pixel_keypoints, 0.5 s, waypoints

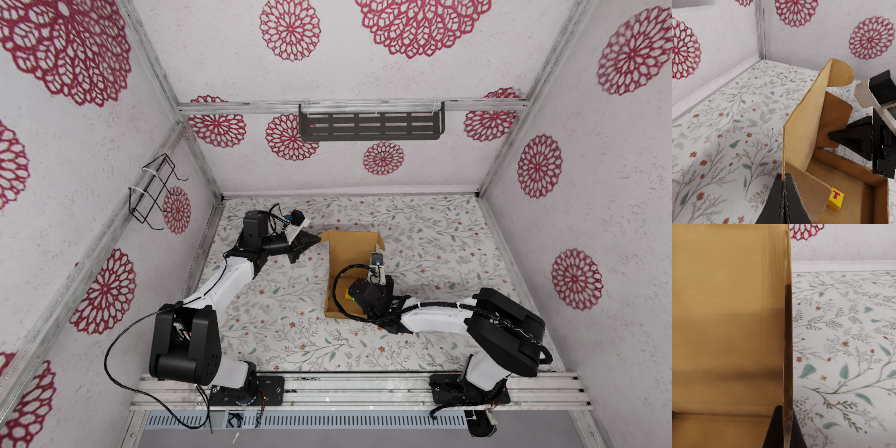R 119 149 880, 6 -46 88, 100 3 -5, 2. L -58 46 819, 89 -10 43, 38 69 -62, 2. Camera 891, -2 -63 -78

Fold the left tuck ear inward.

R538609499537569496541569496 L442533497483528496481523490
